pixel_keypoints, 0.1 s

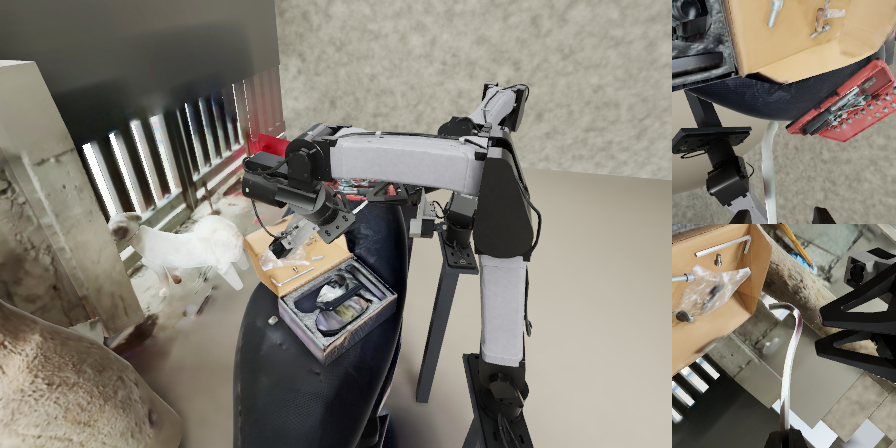R 75 -54 744, -94 33 7, -15 -25 -96, 5. L -5 -12 706, 20 15 97, -62 -74 24, 33. Camera 625, 0 -83 -56

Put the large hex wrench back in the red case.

R594428500537460497537456505 L462482458470482466489518465
